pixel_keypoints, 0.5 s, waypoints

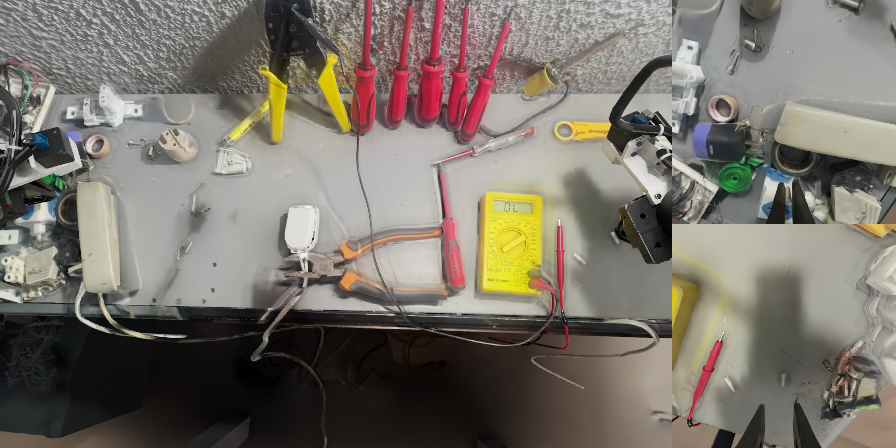R 345 5 550, 4 14 99, 92 -40 2, 18. L -353 -37 569, 27 6 96, 35 92 -15, 3. Camera 609, -5 -21 -98

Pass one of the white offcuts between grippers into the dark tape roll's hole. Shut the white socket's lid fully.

R862484514778520511811499510 L120432500210465501206443499
